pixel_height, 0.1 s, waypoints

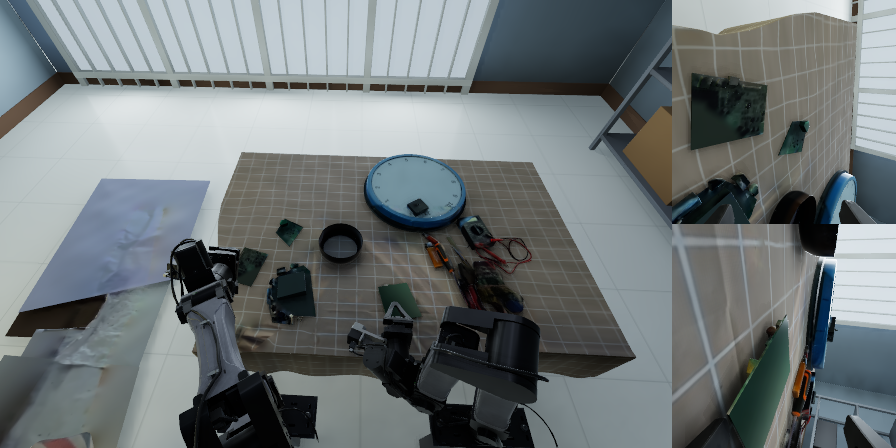R 142 783 329, 8 30 95, 2 -96 30, 70. L -263 664 417, -6 63 77, 11 -77 63, 62. Camera 824, 0 78 63, 100 1 0

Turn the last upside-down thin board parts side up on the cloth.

R394314037498499500501 L230263160500501500501
